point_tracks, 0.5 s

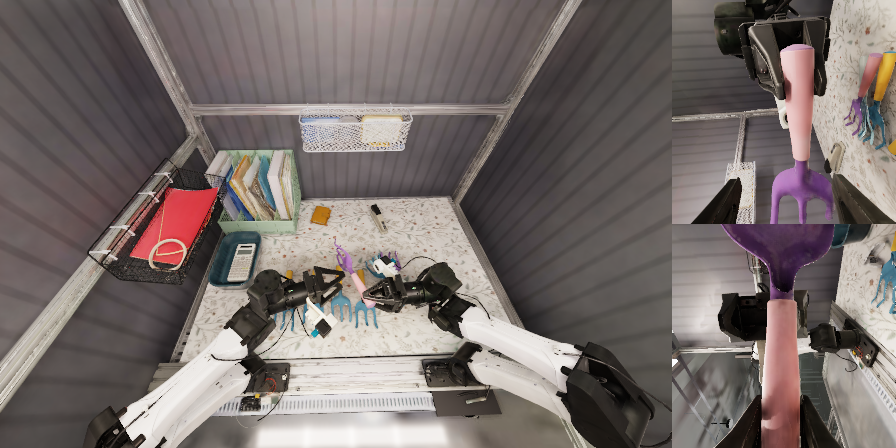R 83 194 564, -100 8 -5, 1 68 74, 24. L 6 155 572, 94 -22 27, -7 64 77, 67. Camera 796, -1 -63 -78
0: (411.3, 292.8, 0.571)
1: (368.0, 293.4, 0.548)
2: (366.4, 300.5, 0.581)
10: (294.0, 295.4, 0.539)
11: (336.9, 288.2, 0.605)
12: (339.6, 274.1, 0.538)

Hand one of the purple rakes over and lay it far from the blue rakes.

0: (411.9, 291.3, 0.562)
1: (368.1, 293.5, 0.542)
2: (366.7, 296.7, 0.560)
10: (292.6, 297.2, 0.537)
11: (336.5, 289.8, 0.600)
12: (338.6, 277.1, 0.531)
